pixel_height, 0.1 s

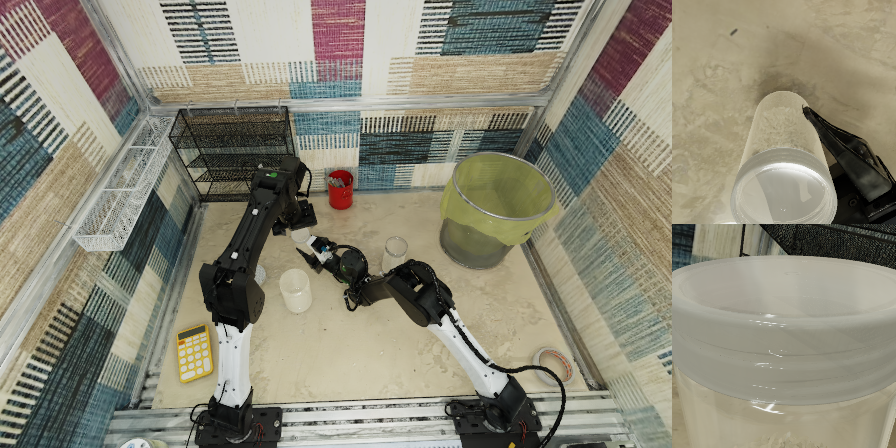R -115 829 579, -79 -9 61, 61 -24 76, 54. L -125 713 553, 7 97 25, 97 -12 21, 72. Camera 905, -2 78 62, 100 2 0

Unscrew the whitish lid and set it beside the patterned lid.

R305244077500501500459 L299232166499500500501
